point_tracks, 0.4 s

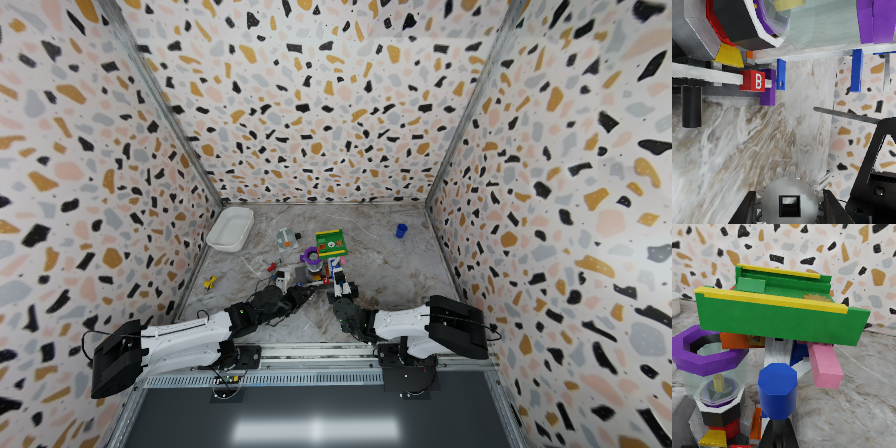R 7 180 790, -20 -68 71, 97 -21 8, 5. L -97 252 789, 70 -10 71, 48 -66 -57, 40. Camera 898, 1 -64 -77
0: (345.8, 306.1, 0.705)
1: (334.5, 275.3, 0.789)
2: (341.3, 273.7, 0.791)
10: (279.0, 306.6, 0.705)
11: (312.2, 290.3, 0.772)
12: (305.3, 298.4, 0.806)

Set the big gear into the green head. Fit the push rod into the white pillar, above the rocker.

0: (345.8, 304.5, 0.708)
1: (334.4, 273.2, 0.788)
2: (339.9, 272.0, 0.791)
10: (279.0, 306.6, 0.705)
11: (309.9, 293.1, 0.784)
12: (307.6, 295.8, 0.795)
